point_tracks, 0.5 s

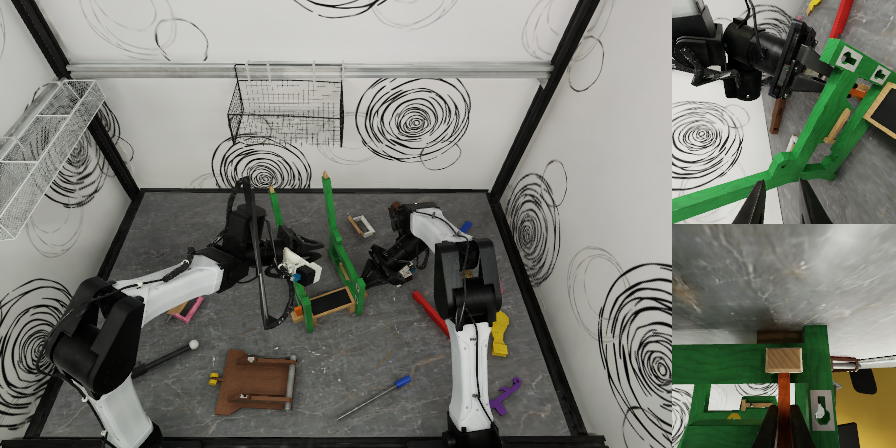R 68 148 947, -69 64 33, 38 71 -59, 7. L -44 60 876, 85 -1 52, -22 90 37, 26. Camera 897, 1 -64 -77
0: (400.2, 254.5, 0.907)
1: (361.3, 280.1, 0.955)
2: (365.9, 289.0, 0.939)
10: (266.4, 252.6, 0.813)
11: (314.4, 259.0, 0.884)
12: (318.4, 241.4, 0.868)

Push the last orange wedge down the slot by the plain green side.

0: (399.7, 257.2, 0.916)
1: (361.6, 283.2, 0.962)
2: (364.9, 289.8, 0.950)
10: (266.3, 252.6, 0.813)
11: (314.4, 259.1, 0.884)
12: (318.4, 241.2, 0.867)
